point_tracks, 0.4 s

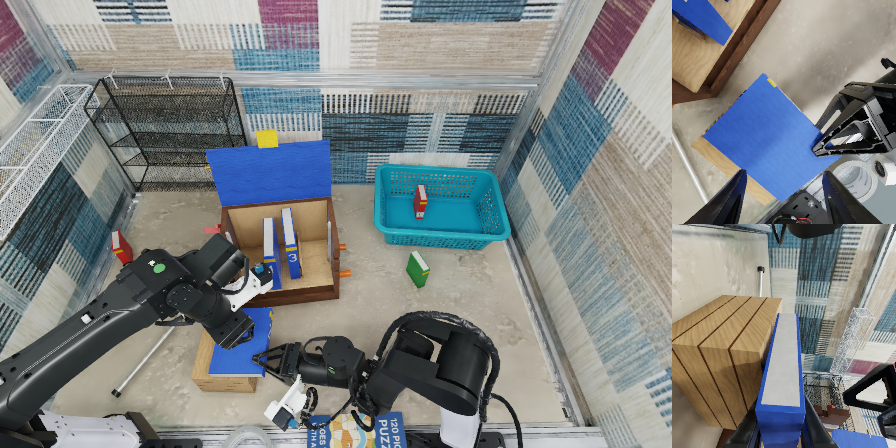R -153 277 763, -98 -6 19, -11 -63 -77, 25. L -186 195 722, 22 50 84, 69 53 -49, 57. Camera 876, 0 -63 -78
0: (318.2, 368.7, 0.740)
1: (263.4, 364.6, 0.780)
2: (257.6, 356.9, 0.746)
10: (207.5, 306.0, 0.622)
11: (250.5, 339.8, 0.703)
12: (227.9, 313.0, 0.741)

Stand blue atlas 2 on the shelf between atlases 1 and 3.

0: (322.3, 367.4, 0.741)
1: (267.4, 360.7, 0.777)
2: (264.5, 357.0, 0.762)
10: (271.1, 307.8, 0.575)
11: (310.1, 318.6, 0.681)
12: (269.2, 318.4, 0.690)
